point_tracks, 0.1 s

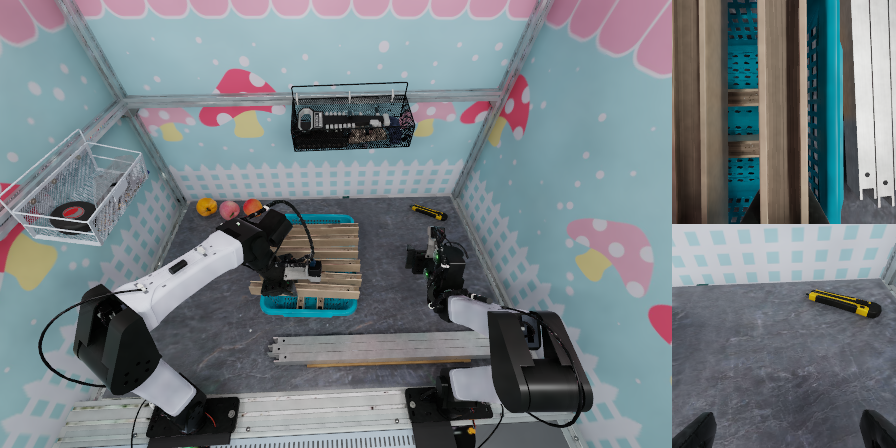R 268 74 830, -2 -46 89, 100 0 2, 86. L -111 173 706, 38 64 67, -3 73 -68, 19. Camera 795, 1 -66 -76
0: (436.6, 272.4, 0.724)
1: (405.9, 248.1, 0.829)
2: (439.9, 248.1, 0.831)
10: (268.6, 265.5, 0.626)
11: (292.7, 296.8, 0.693)
12: (294.7, 283.2, 0.720)

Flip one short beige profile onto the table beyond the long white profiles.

0: (434.5, 265.2, 0.708)
1: (397.9, 242.2, 0.801)
2: (429.2, 243.2, 0.826)
10: (262.1, 257.8, 0.607)
11: (296.3, 284.3, 0.673)
12: (296.5, 277.6, 0.687)
